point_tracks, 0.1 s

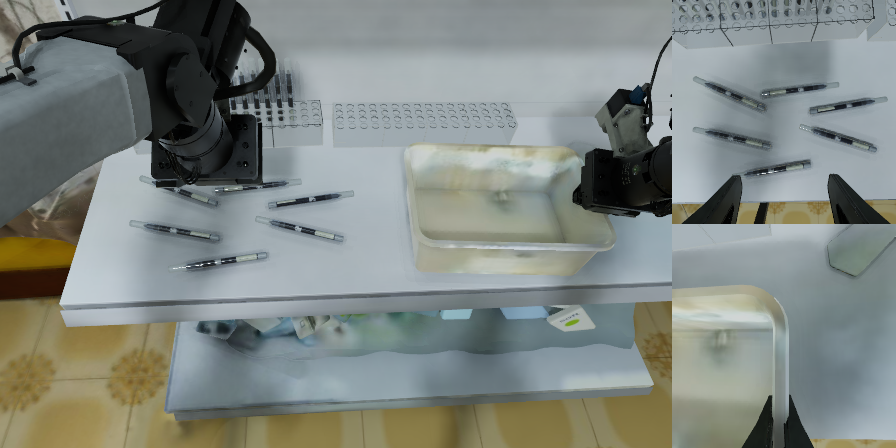R 325 -36 622, -14 14 98, 98 12 12, 7. L -134 -64 552, -5 15 99, 100 -2 6, 62. Camera 561, 2 -59 -81
0: (656.3, 174.7, 0.505)
1: (573.5, 195.2, 0.620)
2: (592.2, 197.9, 0.624)
10: (196.3, 135.5, 0.434)
11: (256.4, 168.8, 0.555)
12: (185.2, 170.0, 0.550)

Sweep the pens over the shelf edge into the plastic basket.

0: (665.5, 168.4, 0.493)
1: (581.6, 187.8, 0.610)
2: (595.8, 189.8, 0.613)
10: (196.3, 135.7, 0.434)
11: (256.1, 169.0, 0.555)
12: (185.4, 170.3, 0.550)
